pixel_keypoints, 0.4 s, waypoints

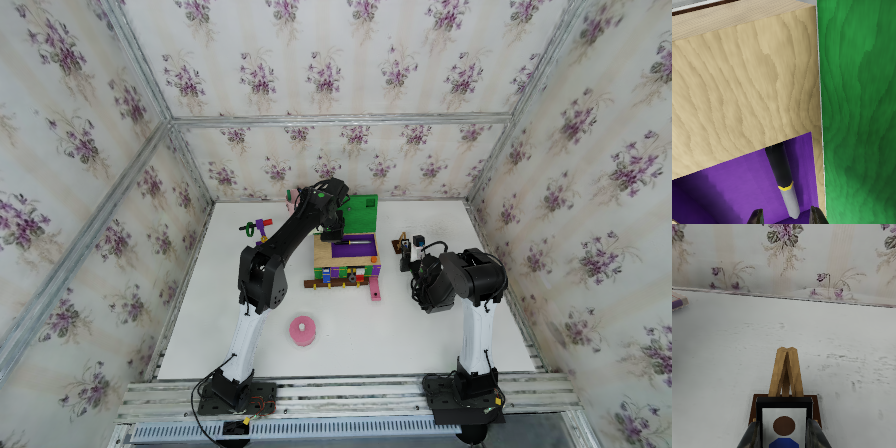R 259 82 1014, -18 -63 76, 98 -14 11, 29. L 7 39 933, 23 41 89, 8 -91 40, 26. Camera 884, 0 -64 -77

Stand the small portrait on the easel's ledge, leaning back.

R584567493569530491573528488 L493496505501508506500531501
